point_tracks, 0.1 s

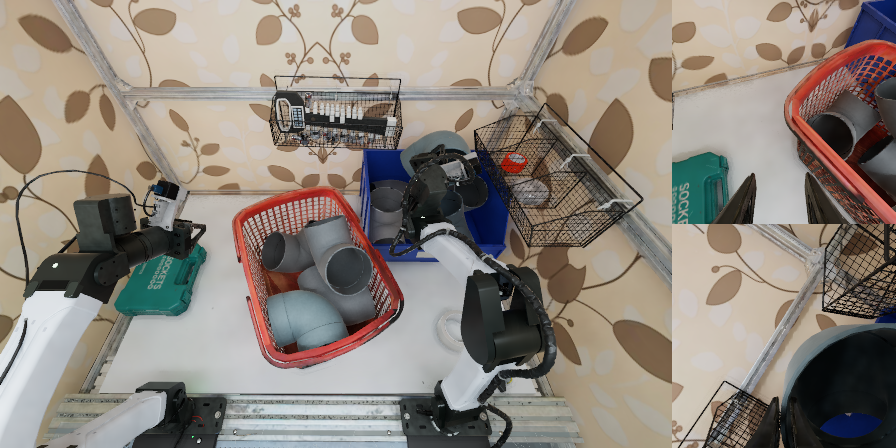R 265 -187 693, 48 -78 40, 54 62 57, 9. L -319 8 618, 25 -25 93, 95 23 -20, 36. Camera 799, -1 -63 -78
0: (423.8, 184.5, 0.645)
1: (438.6, 145.8, 0.685)
2: (442.2, 154.6, 0.701)
10: (146.8, 244.7, 0.506)
11: (205.3, 230.4, 0.612)
12: (184.1, 224.5, 0.623)

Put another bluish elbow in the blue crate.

0: (426.5, 194.6, 0.678)
1: (441.4, 155.1, 0.709)
2: (443.1, 160.3, 0.723)
10: (146.9, 244.7, 0.506)
11: (205.2, 230.4, 0.613)
12: (184.2, 224.6, 0.623)
